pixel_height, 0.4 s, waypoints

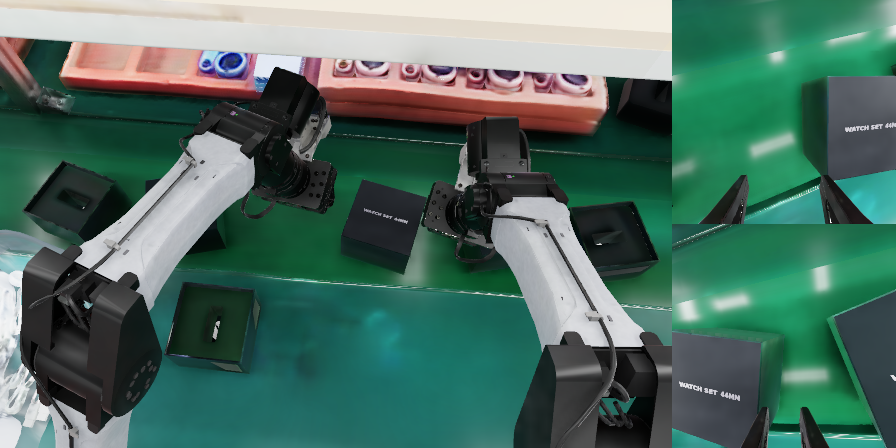R 159 680 356, -15 91 38, 94 25 -24, 24. L -34 664 388, 30 93 24, 91 -20 -35, 52. Camera 769, 0 89 46, 100 0 0

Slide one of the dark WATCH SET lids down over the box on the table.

R442220090500500500499 L325186100499506495501
